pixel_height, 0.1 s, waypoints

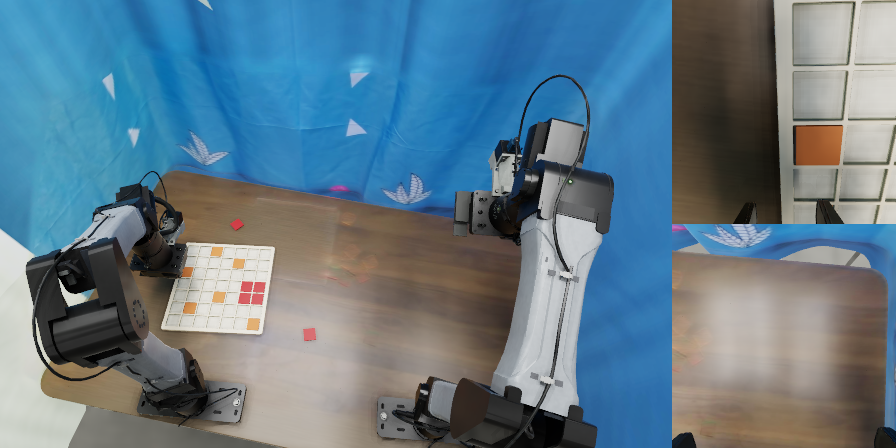R 264 534 356, 4 89 45, 100 0 -9, 92. L -349 794 380, -2 100 6, 100 3 -6, 31. Camera 836, 2 84 55, 100 -2 0

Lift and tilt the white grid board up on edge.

L171274037500500500499
